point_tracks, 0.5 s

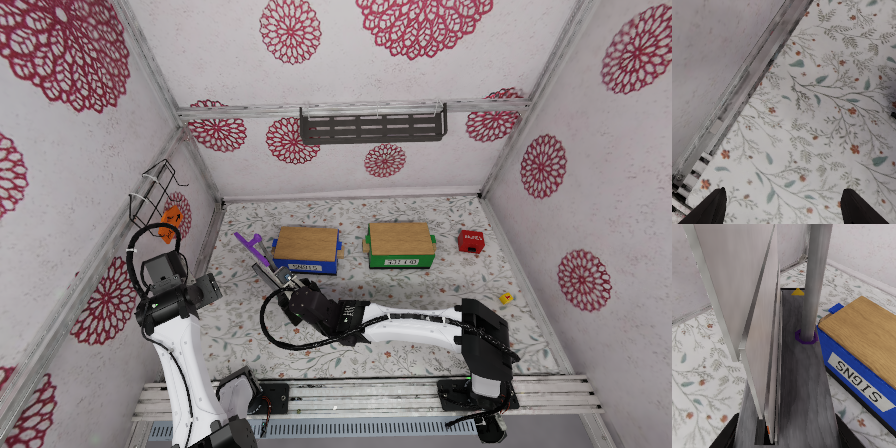R -130 179 748, -62 -20 76, 69 -59 41, 49. L -357 181 718, -27 15 95, 86 -41 31, 72. Camera 888, -3 -63 -77
0: (312.5, 309.8, 0.658)
1: (277.7, 299.5, 0.734)
2: (297.3, 281.7, 0.763)
10: (186.8, 299.0, 0.604)
11: (215.4, 285.3, 0.732)
12: (179.5, 302.7, 0.704)

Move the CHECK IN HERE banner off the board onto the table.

0: (298.5, 334.2, 0.653)
1: (276.6, 305.3, 0.741)
2: (285.3, 300.3, 0.749)
10: (186.8, 298.9, 0.604)
11: (215.3, 285.2, 0.732)
12: (179.5, 302.7, 0.704)
